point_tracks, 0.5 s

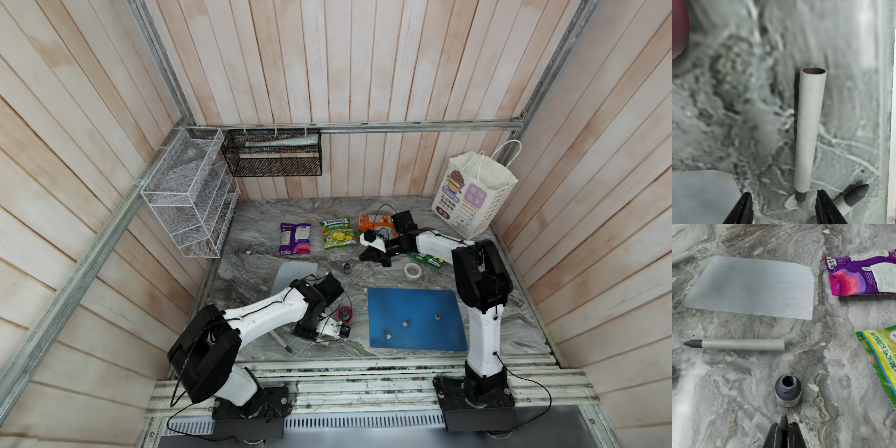R 94 117 956, -86 34 39, -1 -76 65, 6. L -78 319 838, -6 59 81, -26 77 -58, 37. Camera 905, -2 -64 -76
0: (395.2, 246.8, 0.909)
1: (363.2, 260.6, 0.947)
2: (362.6, 254.3, 0.964)
10: (309.8, 315.9, 0.741)
11: (307.5, 337.8, 0.822)
12: (313.4, 319.3, 0.855)

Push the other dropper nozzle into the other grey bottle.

0: (395.2, 246.6, 0.909)
1: (363.1, 259.7, 0.949)
2: (362.7, 254.8, 0.962)
10: (308.3, 318.2, 0.740)
11: (304.4, 341.2, 0.817)
12: (310.5, 323.2, 0.851)
